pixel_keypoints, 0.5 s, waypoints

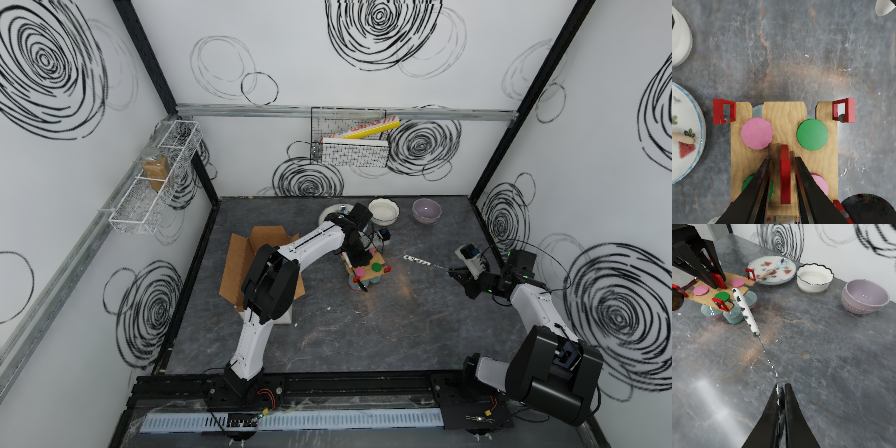R 362 151 858, -55 -10 83, 75 -50 43, 6. L 95 118 923, 39 46 80, 35 72 -59, 26. Camera 884, 2 -64 -77

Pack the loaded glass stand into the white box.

R656589500615575502618570497 L516531500529556508528550491
